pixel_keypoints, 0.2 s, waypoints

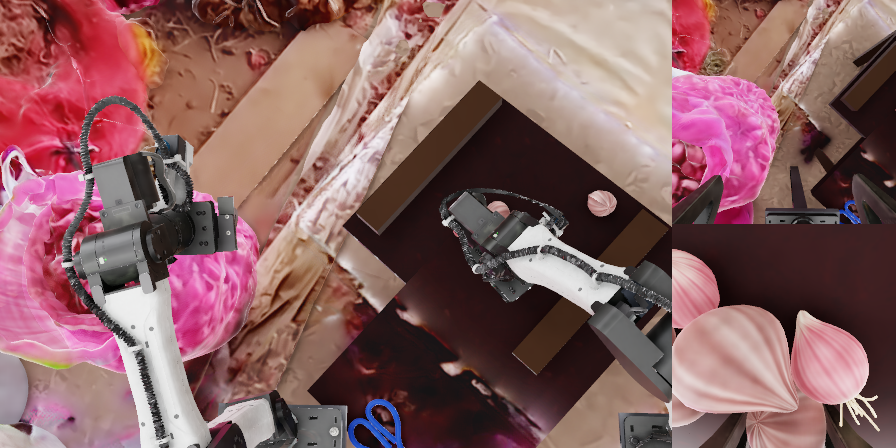R 265 77 1256, 14 22 97, 62 74 -26, 46. L -184 -9 1046, 18 -17 97, 98 -3 -18, 94. Camera 1280, -19 -25 -95

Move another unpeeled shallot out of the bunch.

R669552500651551500677593501 L328515500
